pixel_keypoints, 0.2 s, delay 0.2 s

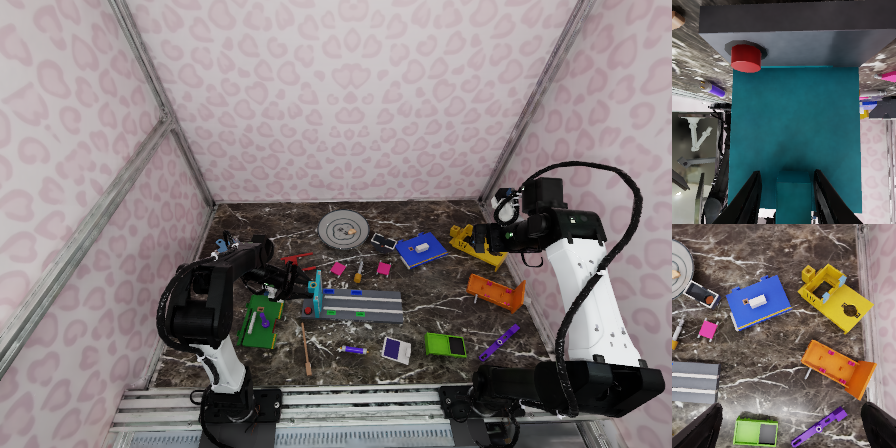R 395 45 731, 0 18 98, 100 -1 0, 95. L -78 192 851, 86 39 32, 7 -72 69, 40. Camera 874, 0 -66 -75

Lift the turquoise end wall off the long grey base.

R685516499 L436575497475578501472610497
